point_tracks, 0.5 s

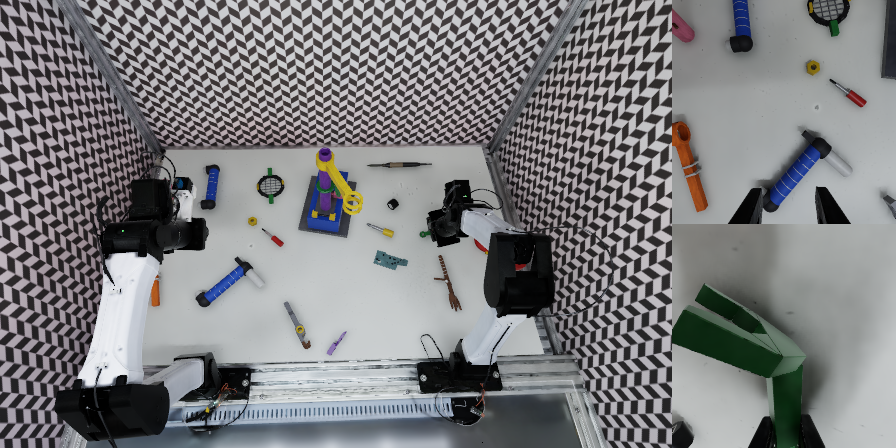R 288 24 1051, -11 18 98, 24 96 -15, 16. L -316 18 797, 2 -2 100, 100 4 -2, 34. Camera 943, 2 -49 -87
0: (449.8, 224.8, 0.934)
1: (431.0, 226.1, 1.054)
2: (434.4, 237.9, 1.048)
10: (170.5, 234.7, 0.677)
11: (208.4, 232.5, 0.797)
12: (184.5, 231.7, 0.798)

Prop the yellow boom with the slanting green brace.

0: (444.9, 225.1, 0.884)
1: (415.8, 229.3, 0.994)
2: (418.0, 236.1, 0.993)
10: (181.8, 248.1, 0.688)
11: (226.4, 236.6, 0.798)
12: (205.7, 229.4, 0.806)
